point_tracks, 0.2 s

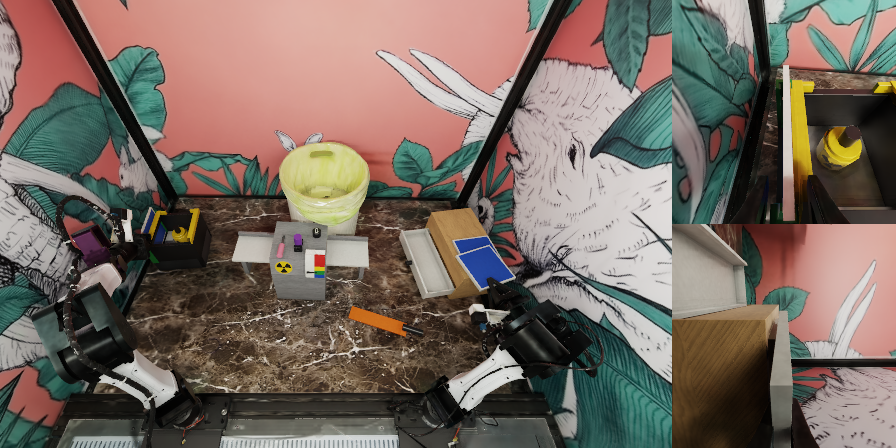R 434 165 856, -35 -73 59, 3 -63 -77, 9. L -574 41 906, -10 -34 93, 99 -7 8, 29. Camera 904, 3 -63 -77
0: (521.2, 322.4, 0.786)
1: (488.8, 285.5, 0.867)
2: (493.3, 280.4, 0.844)
10: (119.3, 255.5, 0.794)
11: (150.9, 237.2, 0.908)
12: (133.6, 238.3, 0.904)

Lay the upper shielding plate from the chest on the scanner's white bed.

0: (520.7, 322.8, 0.787)
1: (488.9, 285.3, 0.866)
2: (492.1, 281.7, 0.851)
10: (115.9, 257.0, 0.777)
11: (148.8, 238.4, 0.892)
12: (131.2, 239.5, 0.888)
